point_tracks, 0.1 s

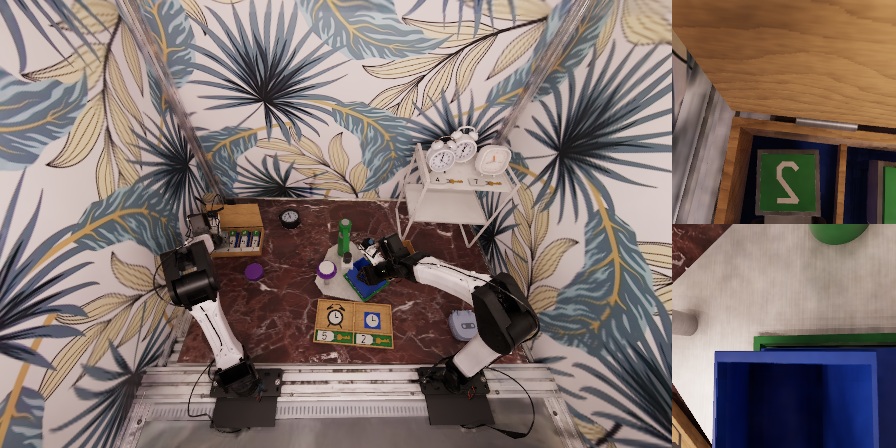R 103 180 897, -54 31 78, 76 -22 61, 50. L -473 65 1031, -18 1 98, 98 -11 18, 20. Camera 887, 3 -62 -79
0: (388.7, 268.9, 0.803)
1: (358.0, 277.9, 0.875)
2: (371.6, 271.2, 0.918)
10: (211.5, 241.5, 0.913)
11: (225.7, 239.2, 1.034)
12: (215.4, 240.3, 1.027)

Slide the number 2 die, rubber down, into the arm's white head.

0: (388.4, 269.3, 0.807)
1: (359.4, 278.0, 0.884)
2: (370.4, 272.6, 0.918)
10: (211.5, 241.5, 0.913)
11: (223.7, 239.4, 1.033)
12: (217.4, 240.1, 1.029)
